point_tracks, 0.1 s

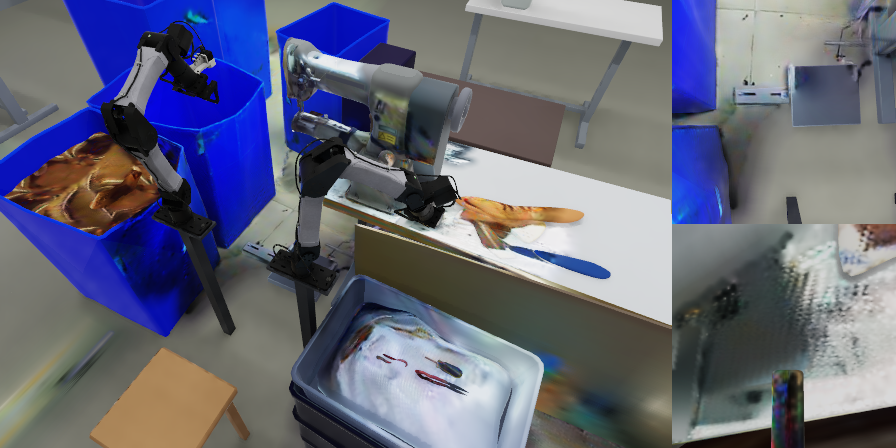R 283 -20 1252, 37 19 91, 79 44 -42, 11. L -422 -411 1322, 24 28 93, 88 34 -33, 92. Camera 1021, 0 -66 -75
0: (422.0, 208.5, 1.143)
1: (424.6, 215.3, 1.258)
2: (433.6, 219.7, 1.245)
10: (182.8, 73.1, 1.211)
11: (218.4, 100.4, 1.304)
12: (191.3, 92.1, 1.341)

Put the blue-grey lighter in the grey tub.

0: (414.0, 215.5, 1.114)
1: (420.8, 223.7, 1.225)
2: (427.3, 228.3, 1.213)
